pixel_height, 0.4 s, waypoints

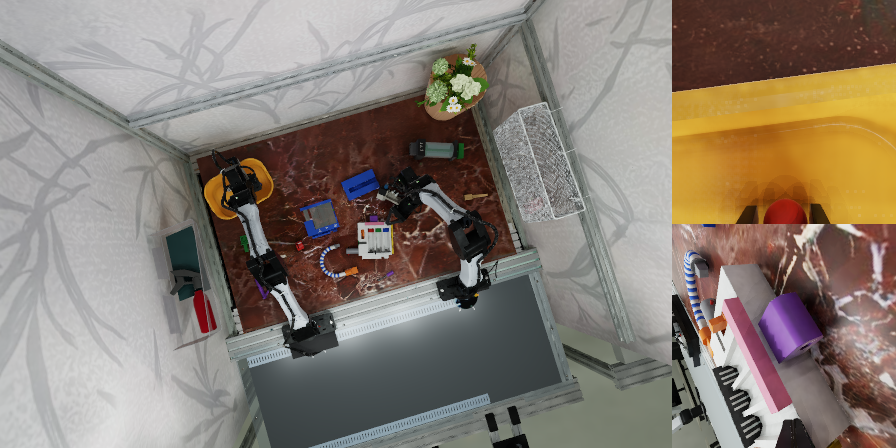R 197 1339 76, -57 63 -54, 46 78 43, 0. L -349 1357 236, -18 89 42, 92 0 40, 26. Camera 1378, 0 100 5, 100 0 0

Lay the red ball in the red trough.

R388221037502499499500 L247181021500501500489
